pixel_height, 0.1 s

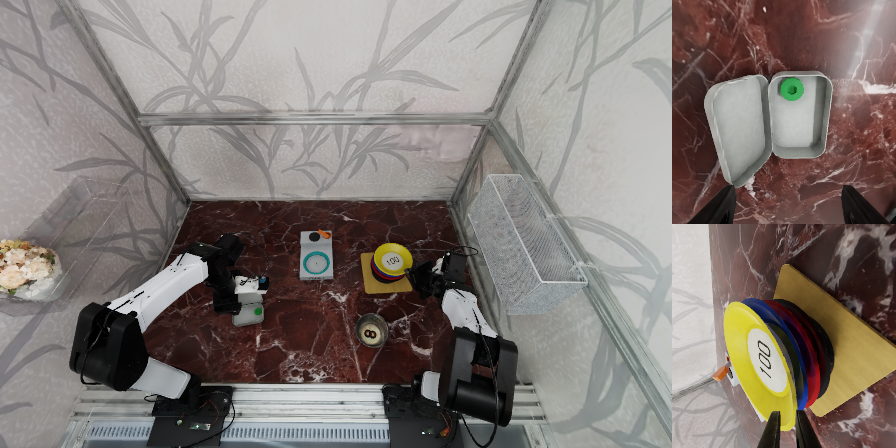R 221 801 445, -39 66 65, 30 75 -58, 12. L -310 807 356, -1 100 -1, 19 -1 -98, 69. Camera 905, -1 78 63, 100 1 0

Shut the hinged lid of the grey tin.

R412273127497499498499 L235301098500500500501
